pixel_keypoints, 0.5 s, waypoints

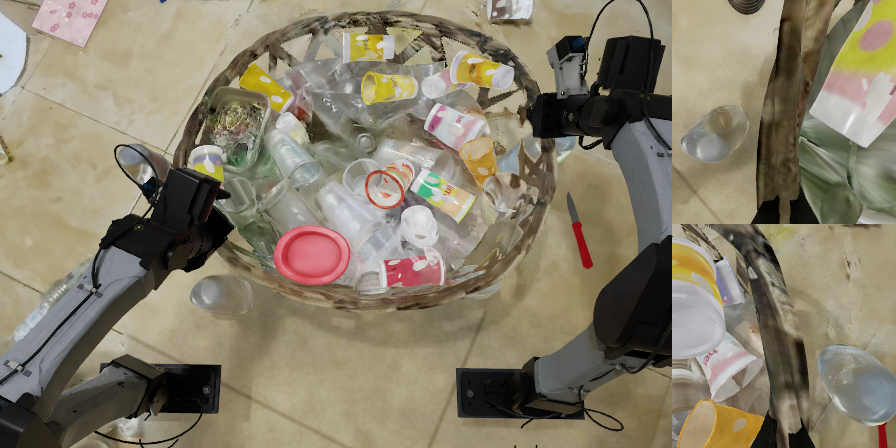R 335 -187 822, -24 -24 94, 97 -9 22, 7. L -210 14 830, 5 -6 100, 71 -70 -8, 7. Camera 1085, -2 -23 -97

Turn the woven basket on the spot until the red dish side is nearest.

R734250500672260494682257493 L381576473397549477391563476
